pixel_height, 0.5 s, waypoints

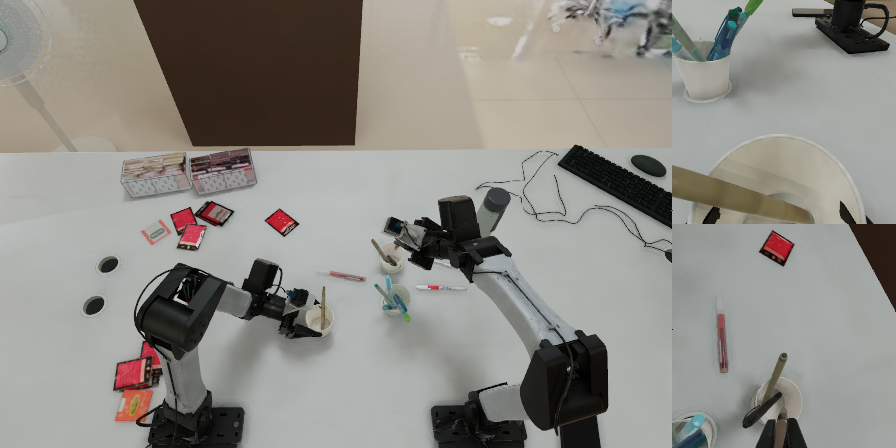R 150 776 489, -56 66 49, 35 -35 87, 8. L -39 935 354, 93 30 -20, -20 -1 -98, 63. Camera 976, 0 82 57, 100 0 0

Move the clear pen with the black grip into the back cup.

R401246154498496503494 L320322041500500500498
